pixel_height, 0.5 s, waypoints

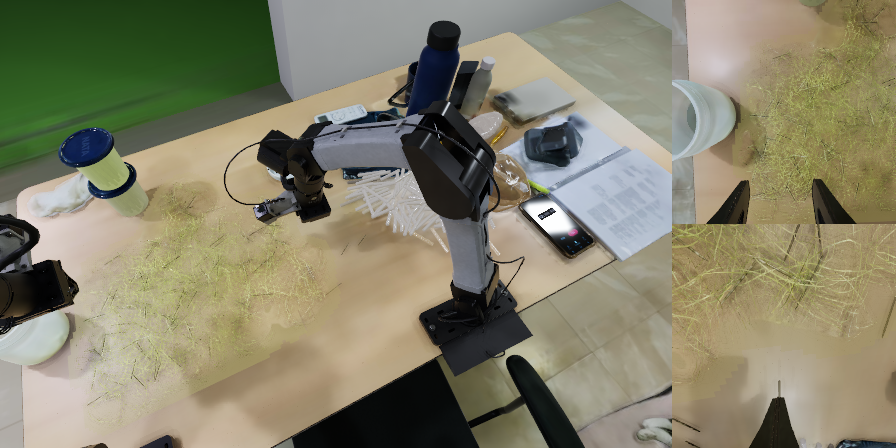R -69 694 455, -9 99 13, -37 -15 92, 1. L -442 540 207, -16 91 38, 92 -1 40, 46. Camera 742, -1 85 52, 100 1 0

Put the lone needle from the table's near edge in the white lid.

R291163061509497510499 L057293202500500500501
